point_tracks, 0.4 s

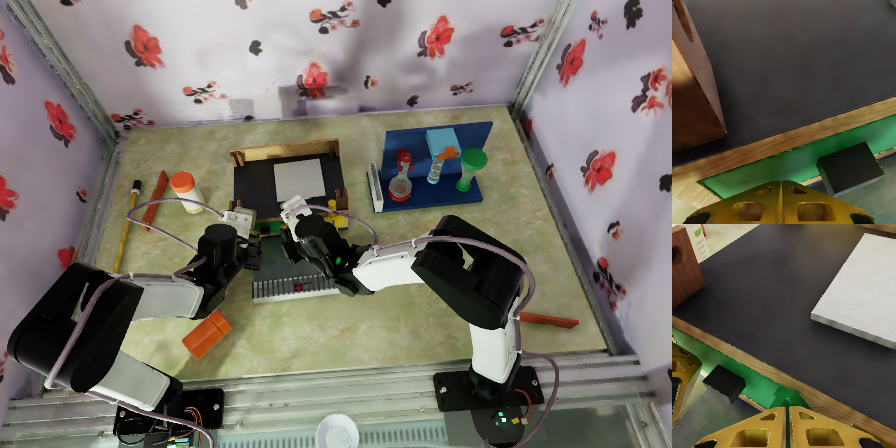R -103 4 883, -55 -39 74, 78 -54 30, 0. L -192 25 916, 20 -44 88, 97 19 -12, 0. Camera 841, -2 -52 -85
0: (317.4, 249.9, 0.795)
1: (285.2, 228.4, 0.880)
2: (292.6, 223.5, 0.886)
10: (229.0, 262.6, 0.810)
11: (255.8, 235.9, 0.915)
12: (247.4, 234.2, 0.917)

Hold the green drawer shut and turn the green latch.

0: (307.7, 253.6, 0.812)
1: (277.8, 231.5, 0.898)
2: (285.3, 226.9, 0.904)
10: (229.4, 260.2, 0.809)
11: (256.3, 232.5, 0.911)
12: (248.0, 230.8, 0.914)
